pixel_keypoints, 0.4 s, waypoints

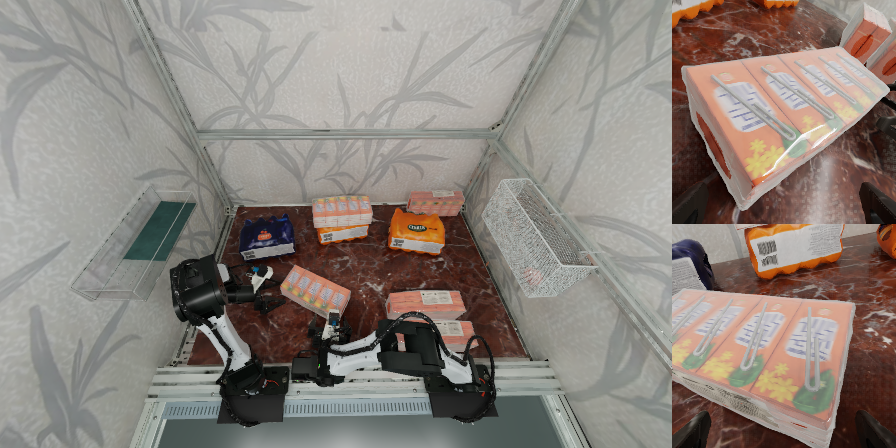R -20 318 839, 1 -53 85, 99 13 7, 92. L -201 244 890, 90 7 42, 35 45 -82, 93. Camera 901, -1 -64 -77

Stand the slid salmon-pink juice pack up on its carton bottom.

R488688519475636517504640517 L414610502452624498447592501
